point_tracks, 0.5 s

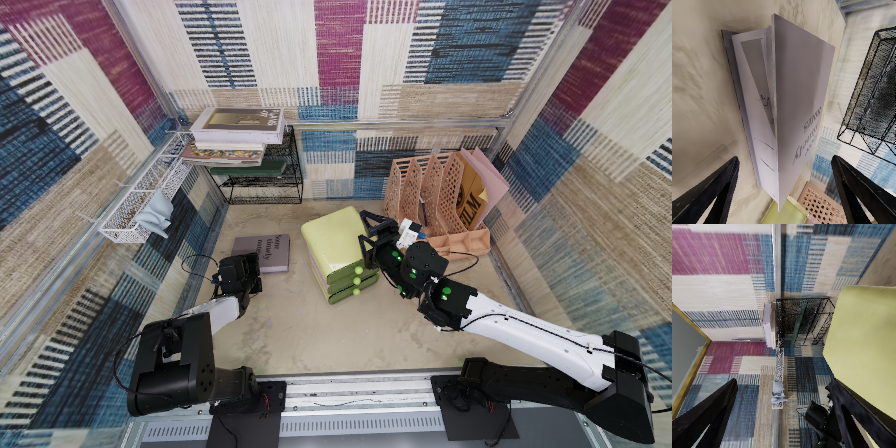R 69 9 580, -50 -65 57, 3 64 77, 93. L -287 154 838, -3 -23 97, -6 -97 -23, 93. Camera 805, -1 -63 -78
0: (395.1, 263.9, 0.512)
1: (365.4, 212.1, 0.537)
2: (362.4, 241.1, 0.624)
10: (244.0, 283.0, 0.721)
11: (253.6, 252.2, 0.825)
12: (258.0, 281.4, 0.851)

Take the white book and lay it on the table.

0: (395.1, 263.7, 0.512)
1: (365.3, 211.9, 0.537)
2: (362.4, 241.0, 0.624)
10: (240.6, 286.1, 0.695)
11: (251.1, 255.3, 0.803)
12: (255.0, 286.3, 0.824)
